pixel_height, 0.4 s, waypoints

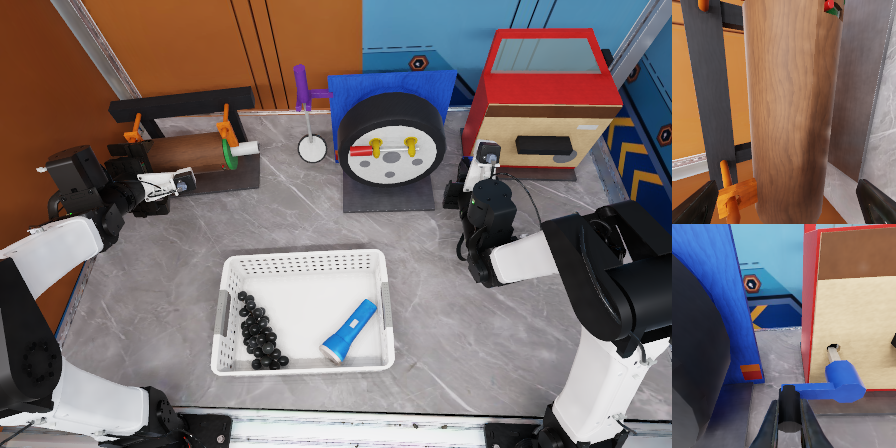R 227 625 488, 7 18 98, 100 5 -8, 16. L -389 577 477, 9 48 87, 5 87 -49, 98. Camera 720, -5 86 50, 100 6 0

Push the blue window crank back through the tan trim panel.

R469166098500501501484 L157168143500500500501
